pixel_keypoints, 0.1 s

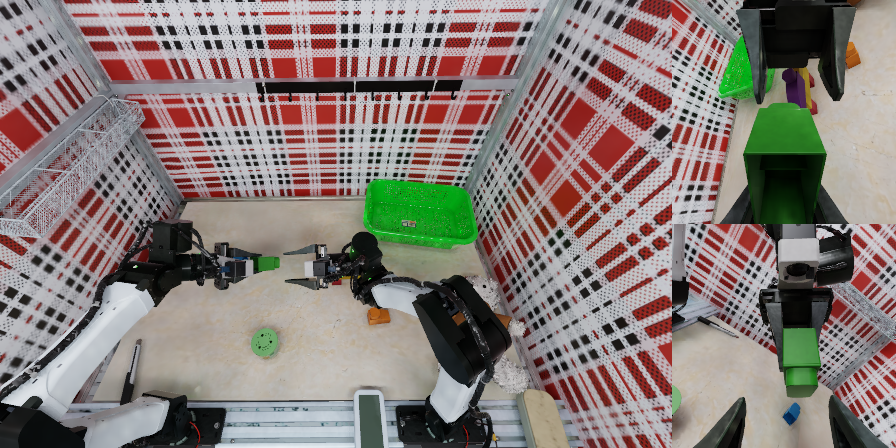R -110 104 657, -100 4 -8, -5 -100 8, 58. L -193 94 664, 82 2 57, 2 100 -6, 31. Camera 805, -1 -64 -77

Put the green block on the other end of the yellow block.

R500555485450580489450535487 L367563500421564501421552499
